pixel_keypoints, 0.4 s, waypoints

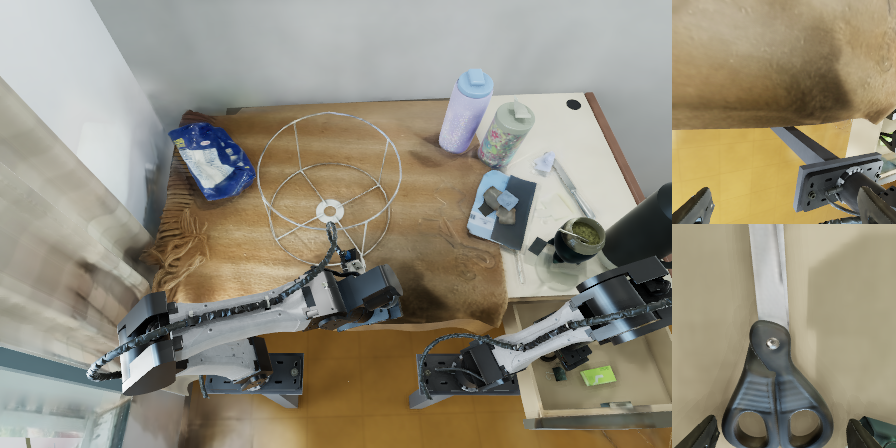R 527 302 978, 1 49 87, 39 80 -45, 81. L 80 174 810, 41 23 88, 89 -32 -33, 93. Camera 914, -2 -48 -88

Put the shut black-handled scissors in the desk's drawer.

R754652427717655426734690444 L517624499566615499512638501
